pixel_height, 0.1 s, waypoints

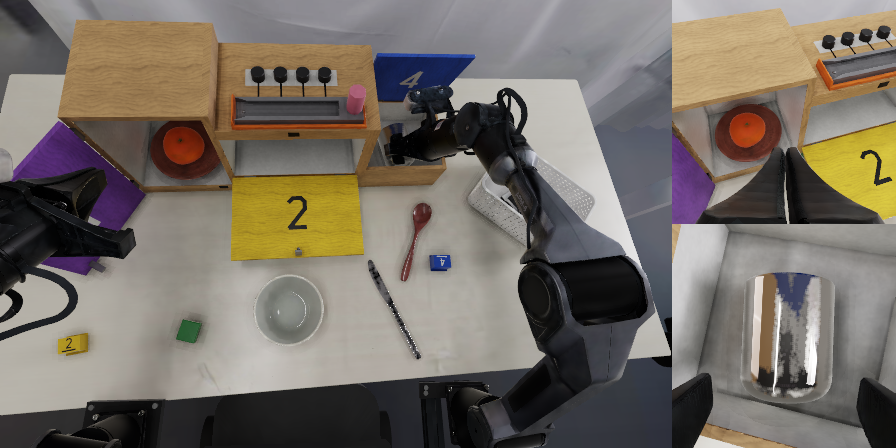R 204 607 351, -18 93 32, 96 11 25, 82. L -222 347 148, 19 57 80, 97 0 -23, 0. Camera 707, 8 95 30, 100 -9 0

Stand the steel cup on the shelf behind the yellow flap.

R410150100501499500499 L092181360500501500500
